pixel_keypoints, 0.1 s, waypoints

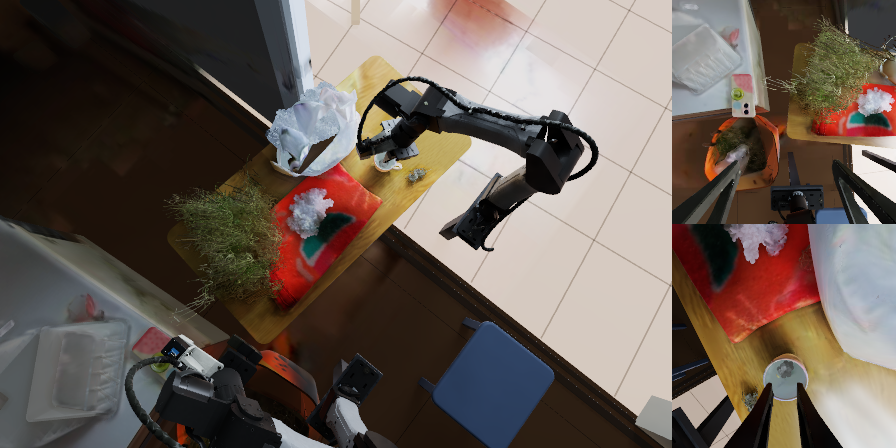R 124 -176 1039, -32 31 90, -36 -91 19, 26. L -217 253 758, -35 -14 92, 64 -75 13, 93. Camera 1089, 0 -16 -99

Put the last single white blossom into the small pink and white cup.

R572358487551404490545383487 L391753500
